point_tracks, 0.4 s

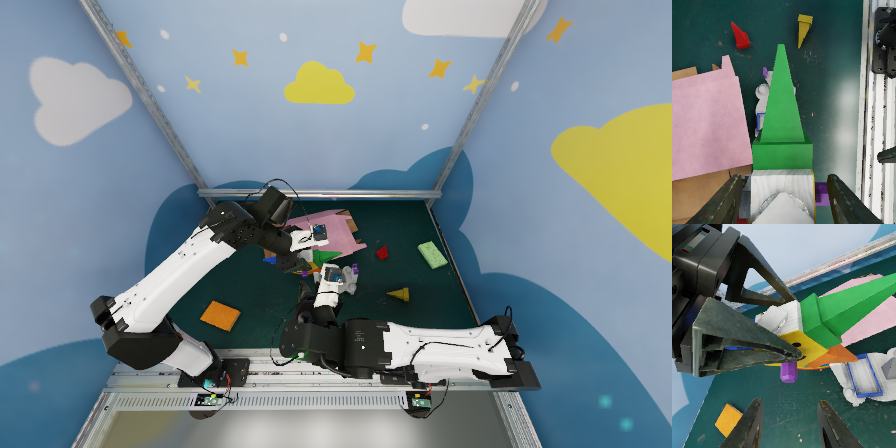R -66 159 536, -33 -46 83, 87 19 45, 36. L -79 92 581, 53 44 73, 13 80 -58, 61. Camera 800, 2 -63 -78
0: (323.7, 325.6, 0.437)
1: (300.2, 285.0, 0.523)
2: (320.4, 286.1, 0.549)
10: (276.1, 240.6, 0.494)
11: (308.5, 270.5, 0.558)
12: (307.1, 244.6, 0.605)

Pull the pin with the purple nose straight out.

0: (323.7, 325.6, 0.437)
1: (300.1, 285.0, 0.523)
2: (320.4, 286.1, 0.549)
10: (276.1, 239.8, 0.492)
11: (308.5, 269.7, 0.557)
12: (307.2, 243.8, 0.603)
